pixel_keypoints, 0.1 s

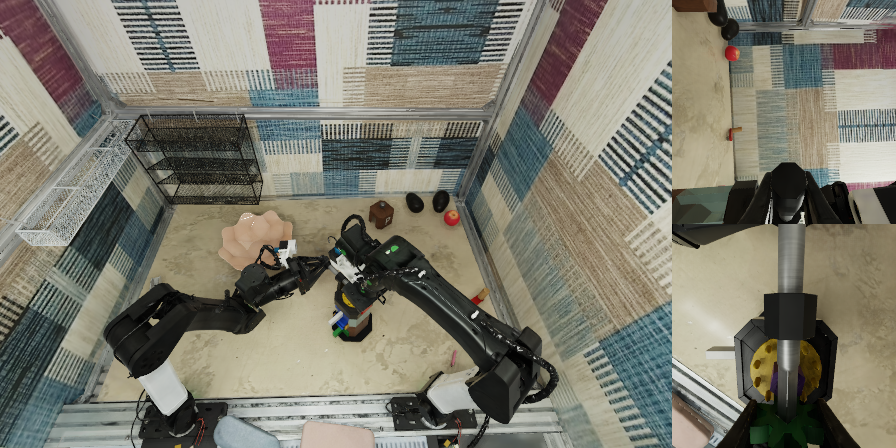R 59 174 755, -14 46 88, 74 -54 40, 42. L -31 102 818, 88 -41 22, -7 -59 -80, 20. Camera 893, -1 -64 -77

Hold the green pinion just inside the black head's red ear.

R536584500517617503532597497 L448593495490557502490564489
